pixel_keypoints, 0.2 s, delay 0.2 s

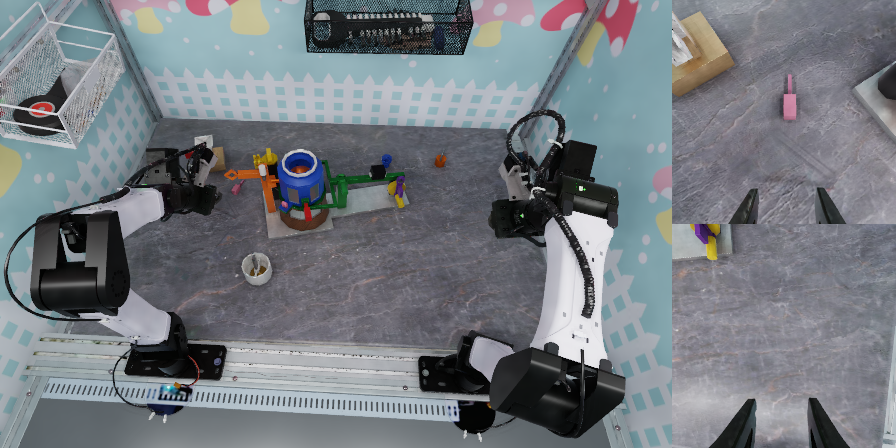R 319 -5 748, -6 8 100, 100 -7 7, 32. L -309 -73 960, 23 -11 97, 93 31 -18, 34. Camera 845, 1 -56 -83

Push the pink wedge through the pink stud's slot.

R699487500650497500677495500 L357457536394457531378448530
